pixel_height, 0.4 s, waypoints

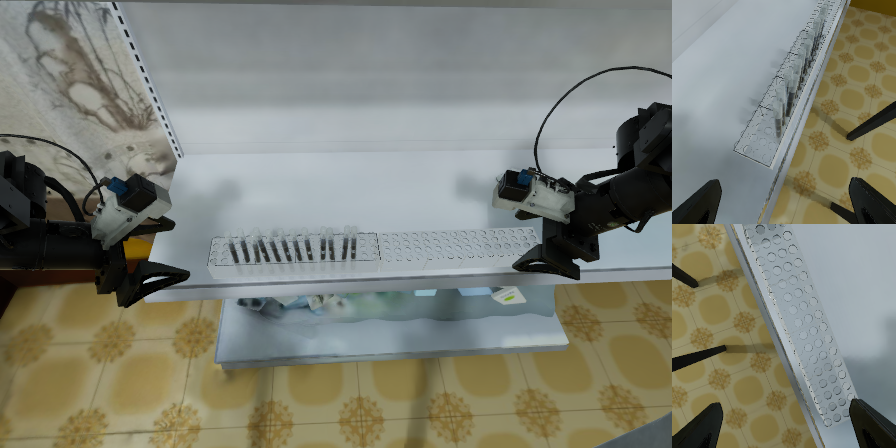R 292 429 292, -36 91 21, 30 -10 95, 91. L -223 422 262, 70 63 35, 45 1 -89, 91. Camera 572, 2 80 59, 100 -2 0

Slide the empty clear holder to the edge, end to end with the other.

done
